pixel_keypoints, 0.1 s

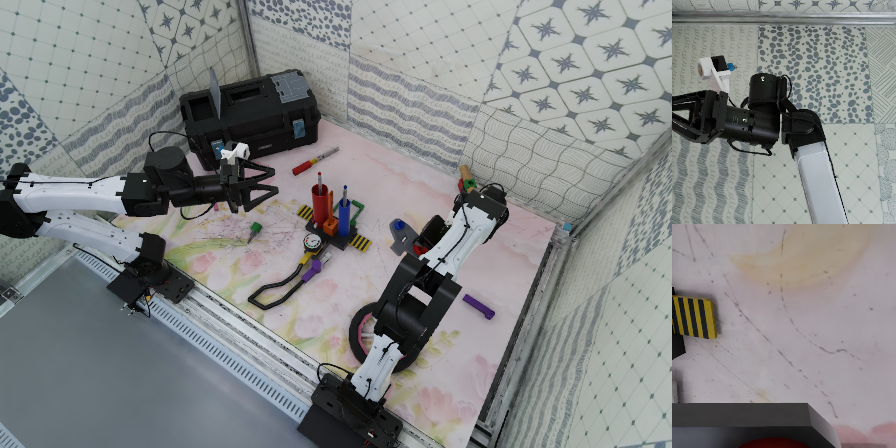R 208 55 935, -35 23 91, 71 70 10, 36. L -134 -85 801, 99 -13 8, 0 -55 -84, 53. Camera 964, 0 -55 -84

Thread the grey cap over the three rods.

R603513476564505474568514475 L375449500432420495437457501
